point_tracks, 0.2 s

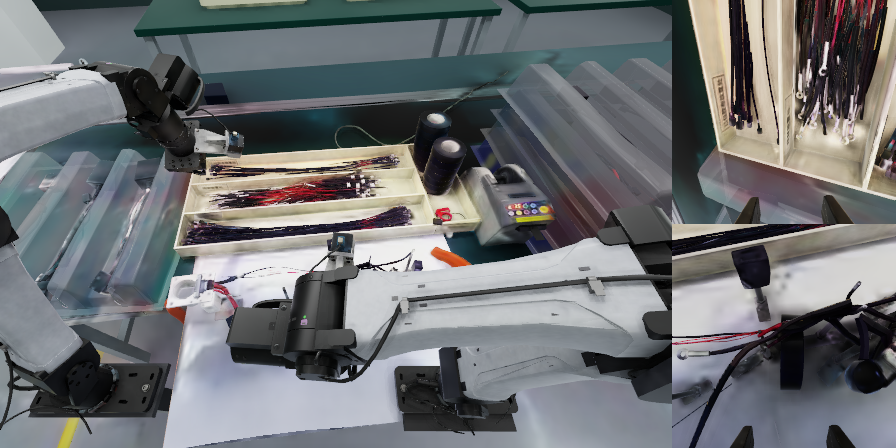R 9 127 486, 10 -1 100, 99 10 -10, 42. L -304 -134 652, -5 24 97, 10 97 -24, 37. Camera 607, 0 -59 -81
0: (333.6, 325.4, 0.367)
1: (323.0, 297.6, 0.489)
2: (359.9, 302.1, 0.483)
10: (174.6, 135.4, 0.536)
11: (200.8, 175.9, 0.645)
12: (201.0, 152.9, 0.659)

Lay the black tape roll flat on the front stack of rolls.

0: (333.3, 328.8, 0.374)
1: (322.9, 296.7, 0.497)
2: (359.7, 301.9, 0.491)
10: (175.2, 135.2, 0.536)
11: (201.2, 175.9, 0.646)
12: (201.3, 152.6, 0.659)
